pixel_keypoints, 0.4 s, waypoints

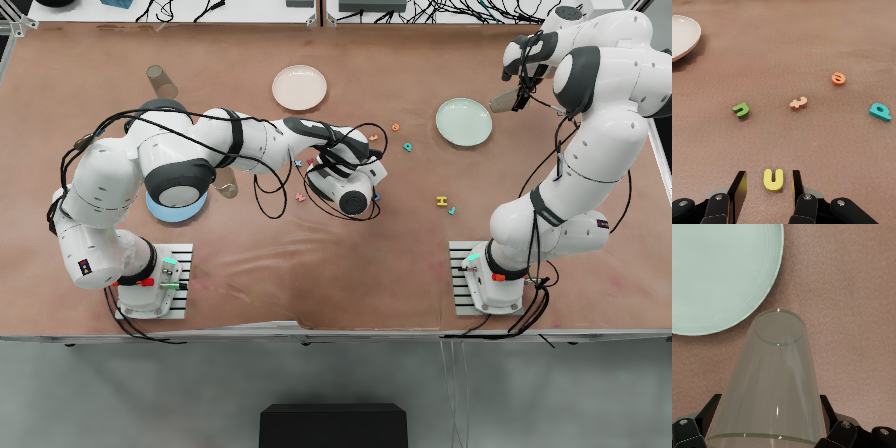R 623 -425 1329, 4 35 93, 31 -89 32, 79. L 76 -195 1256, 10 -43 90, 99 15 -4, 42. Camera 1193, 1 -33 -94

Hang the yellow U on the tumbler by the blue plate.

R684284492682336486684308481 L521427499530413500515409499
